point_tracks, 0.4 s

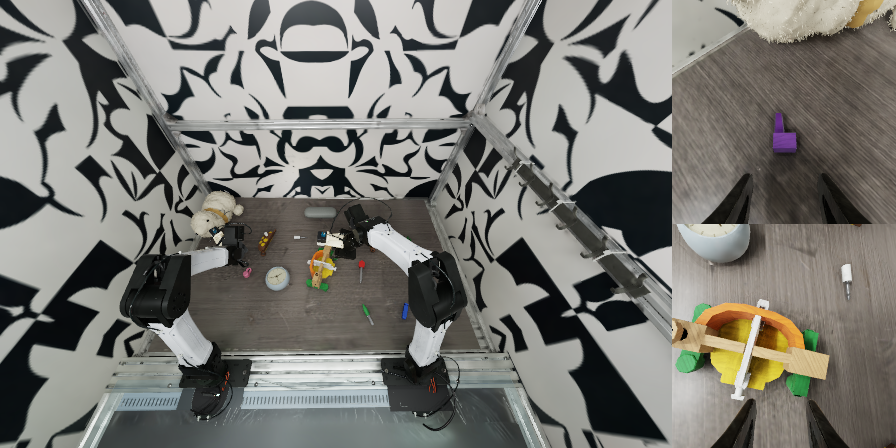R -3 102 801, -53 40 75, 5 -87 50, 36. L -446 115 888, -53 7 85, 67 -58 46, 46. Camera 801, 1 -63 -78
0: (353.9, 240.1, 0.711)
1: (334.9, 258.0, 0.787)
2: (335.6, 244.2, 0.815)
10: (233.2, 252.7, 0.787)
11: (236.9, 246.5, 0.904)
12: (222.7, 256.5, 0.873)

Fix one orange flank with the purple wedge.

0: (367.4, 242.5, 0.756)
1: (339.2, 253.7, 0.810)
2: (342.0, 241.4, 0.842)
10: (233.2, 252.7, 0.787)
11: (237.0, 246.4, 0.904)
12: (222.7, 256.6, 0.873)
